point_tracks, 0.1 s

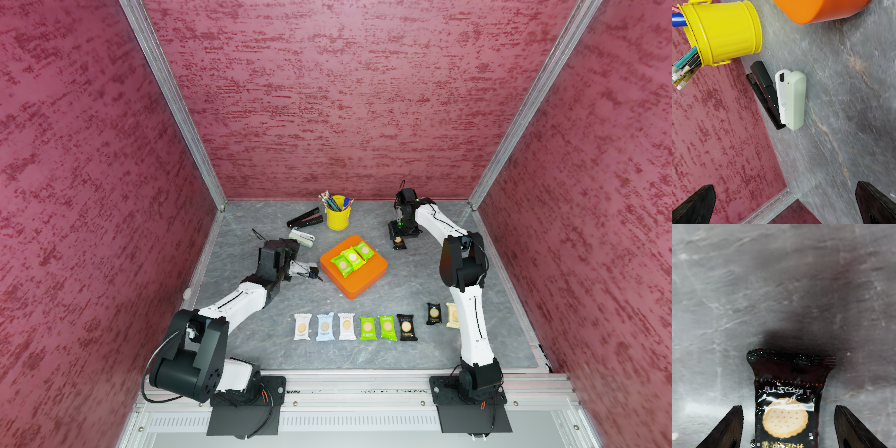R 252 50 1089, -5 42 90, 99 -9 10, 58. L -153 99 916, 14 -28 95, -27 91 30, 91. Camera 893, 1 -64 -77
0: (407.5, 223.9, 0.980)
1: (389.3, 237.4, 1.085)
2: (408.2, 235.6, 1.093)
10: (278.5, 268.7, 0.801)
11: (287.1, 267.6, 0.932)
12: (294.4, 238.5, 0.899)

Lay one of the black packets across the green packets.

0: (406.6, 227.0, 0.989)
1: (388.8, 241.0, 1.093)
2: (407.7, 238.9, 1.101)
10: (278.6, 268.7, 0.802)
11: (287.1, 267.7, 0.933)
12: (294.5, 238.5, 0.899)
